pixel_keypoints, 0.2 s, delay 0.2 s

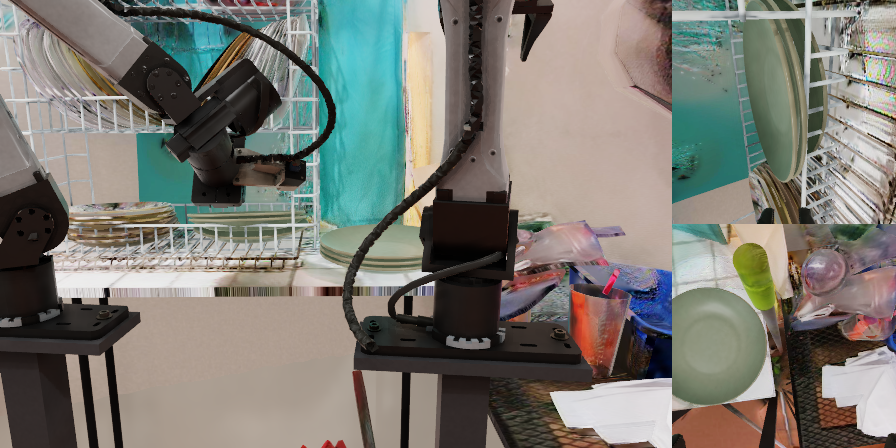R 206 -233 707, 8 77 64, 99 1 -13, 93. L -155 -48 765, 0 30 95, -1 95 -30, 13. Camera 240, 0 -98 -21

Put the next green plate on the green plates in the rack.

R661120500 L372386468388455473390428472
